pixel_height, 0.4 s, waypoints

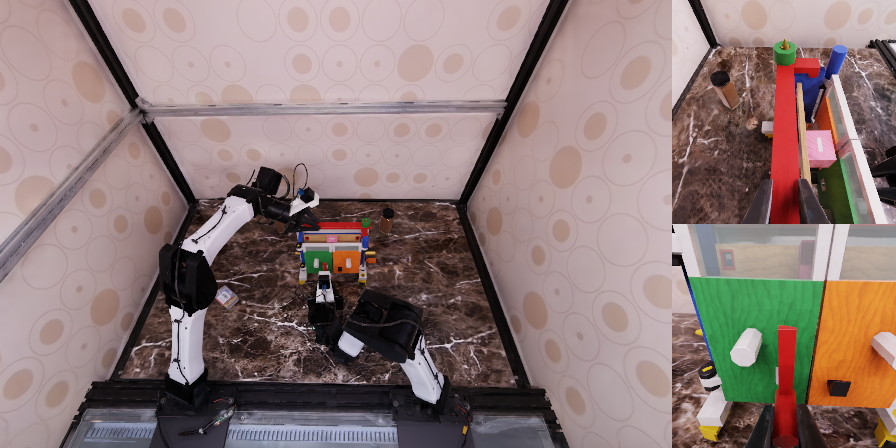R -42 790 439, -3 8 100, 100 0 3, 15. L -69 660 552, 86 50 0, 0 0 -100, 20. Camera 885, -1 77 64, 100 1 0

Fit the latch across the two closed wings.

R325277095500501500485 L316224225500500500480
